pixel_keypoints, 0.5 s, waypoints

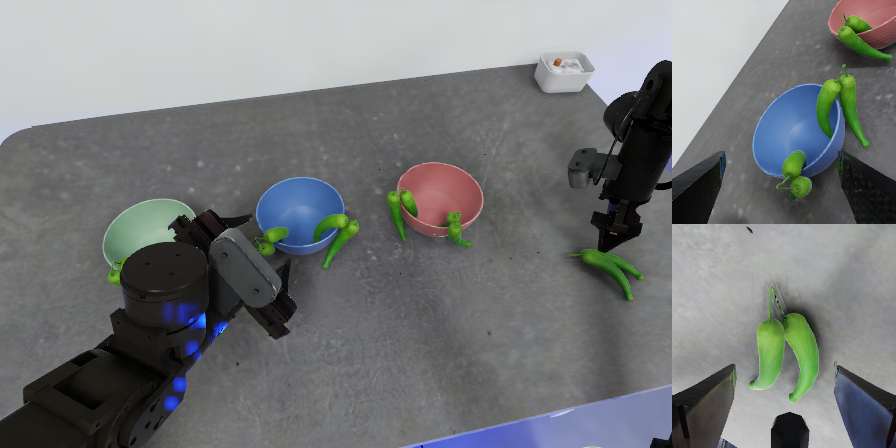R 438 18 646, 8 77 63, 58 -55 60, 61. L -90 25 500, 33 -47 82, 62 76 18, 69. Camera 607, 0 -58 -81

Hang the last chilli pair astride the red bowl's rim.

R775416529765539499762492517 L371622502450569501406493502
